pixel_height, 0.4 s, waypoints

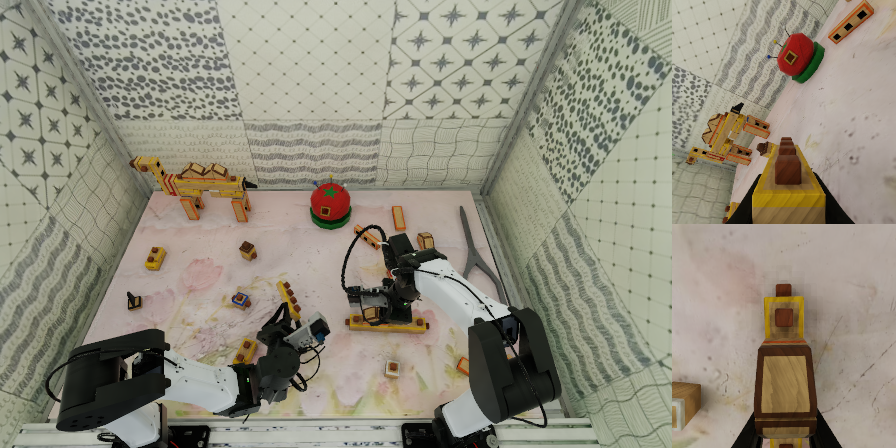R 114 799 365, -25 97 2, 6 0 100, 31. L -113 753 355, 6 15 99, 53 83 -16, 31. Camera 869, 0 77 63, 100 0 0

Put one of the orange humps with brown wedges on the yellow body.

R387319061498500494469 L289310116500500501469
